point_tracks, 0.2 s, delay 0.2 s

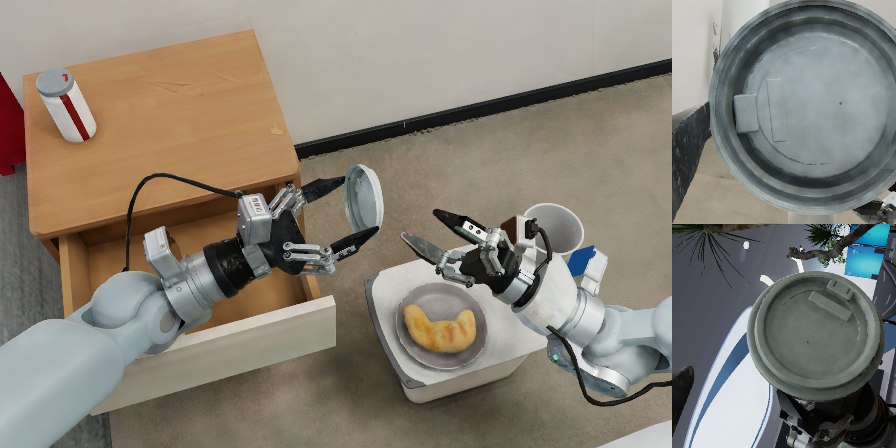R 96 -1 750, -86 -51 -9, -26 27 93, 101. L 29 -25 749, 90 -44 5, 36 68 -64, 90. Camera 1134, 0 -54 -84
0: (500.2, 273.6, 0.761)
1: (437.2, 208.3, 0.694)
2: (398.5, 235.8, 0.806)
10: (269.2, 247.1, 0.744)
11: (379.0, 234.6, 0.714)
12: (343.3, 174.0, 0.784)

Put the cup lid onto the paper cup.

0: (500.1, 273.2, 0.761)
1: (437.2, 207.9, 0.694)
2: (398.3, 235.6, 0.806)
10: (278.9, 247.8, 0.747)
11: (380.6, 222.1, 0.723)
12: (358.1, 182.4, 0.768)
